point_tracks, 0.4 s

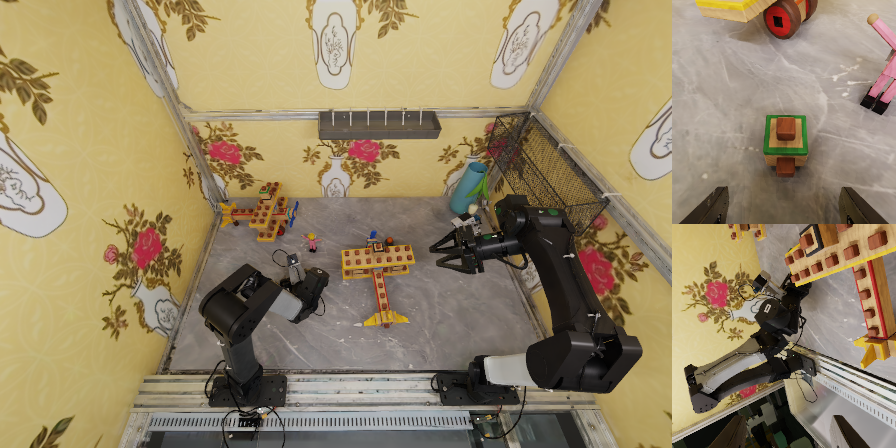R 249 77 674, -84 24 48, 49 69 52, 47. L -138 177 959, -32 -29 90, 93 -29 23, 65. Camera 882, -2 -65 -76
0: (493.9, 246.1, 0.616)
1: (434.3, 246.8, 0.657)
2: (442.6, 264.4, 0.692)
10: (303.3, 293.0, 0.851)
11: (307.6, 271.2, 0.969)
12: (284.0, 279.4, 0.949)

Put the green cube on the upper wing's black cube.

0: (493.8, 246.1, 0.616)
1: (434.3, 246.9, 0.657)
2: (442.6, 264.4, 0.692)
10: (301.8, 288.8, 0.874)
11: (306.4, 267.9, 0.992)
12: (283.6, 275.6, 0.973)
